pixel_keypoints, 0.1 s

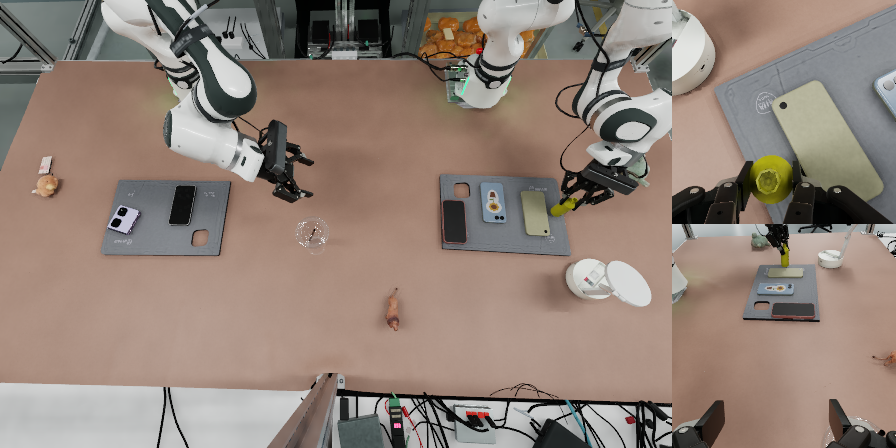R -62 -115 871, 78 21 59, 0 94 -34, 89. L 712 -63 1025, -19 65 74, -86 -47 20, 36. Camera 1048, -3 -34 -94

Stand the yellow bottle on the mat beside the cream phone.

R435413500477405502476465499 L760428504727469500734474507
